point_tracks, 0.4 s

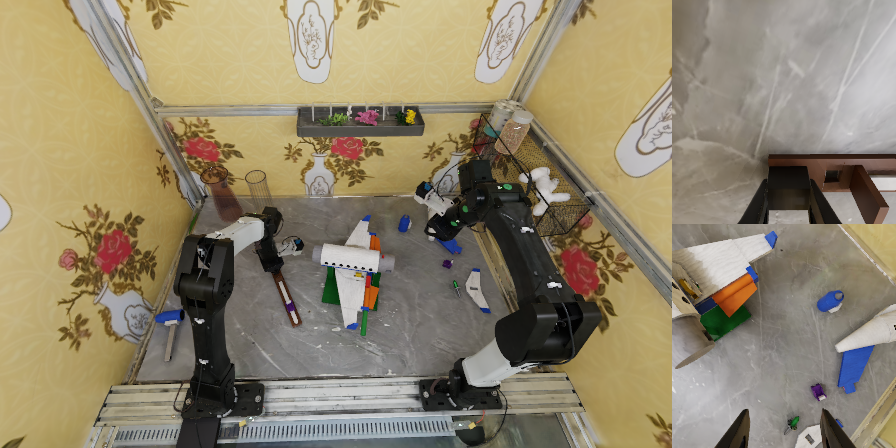R 270 6 753, -23 24 94, 71 -62 34, 47. L -212 152 945, 3 64 77, 44 68 -58, 25. Camera 849, 0 -64 -77
0: (463.1, 214.1, 0.640)
1: (426.6, 233.8, 0.742)
2: (441.0, 218.7, 0.764)
10: (266.9, 248.2, 0.853)
11: (276.7, 273.1, 0.932)
12: (272.6, 263.0, 0.958)

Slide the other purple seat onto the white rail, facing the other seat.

0: (471.7, 212.6, 0.674)
1: (440.9, 241.2, 0.763)
2: (450.7, 225.0, 0.795)
10: (266.9, 248.3, 0.853)
11: (276.1, 271.6, 0.936)
12: (273.2, 264.5, 0.954)
